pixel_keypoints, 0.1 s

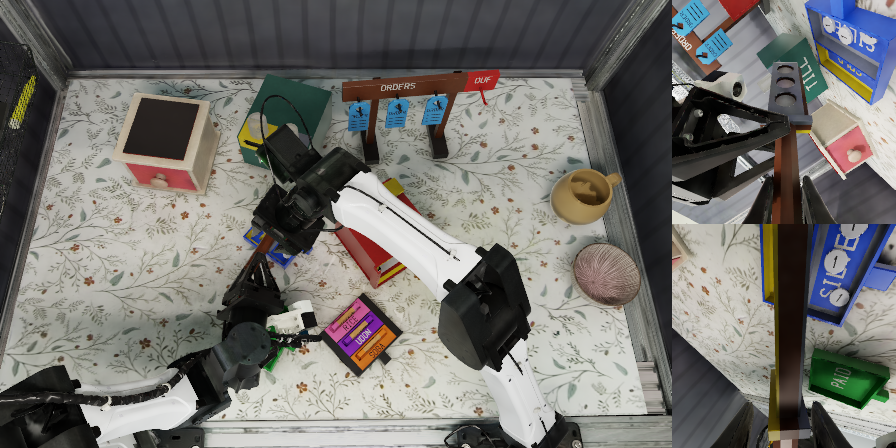R -111 24 858, -51 40 76, 77 60 20, 38. L -128 63 834, 4 -83 55, -59 43 69, 18. Camera 928, 1 -40 -92

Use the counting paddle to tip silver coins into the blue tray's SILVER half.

R465478502417507501448540501 L411664500418563494425554506
